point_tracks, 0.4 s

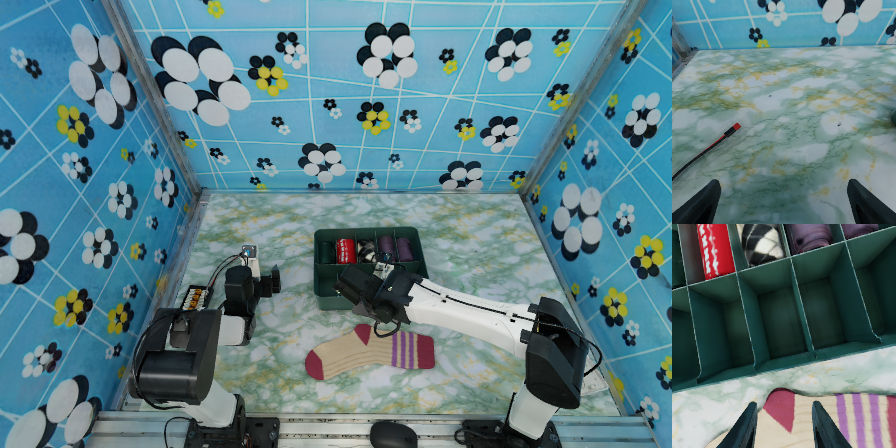R 92 186 829, 2 16 99, 98 21 -6, 38. L -215 123 948, 0 -43 90, 100 2 1, 90. Camera 879, -1 -63 -77
0: (379.0, 304.7, 0.710)
1: (362.2, 298.3, 0.830)
2: (385.8, 303.5, 0.827)
10: (248.3, 295.1, 0.839)
11: (278.2, 268.7, 0.948)
12: (238.3, 268.0, 0.947)

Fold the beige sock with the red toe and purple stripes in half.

0: (357.3, 318.0, 0.701)
1: (345.3, 314.8, 0.820)
2: (368.8, 320.4, 0.814)
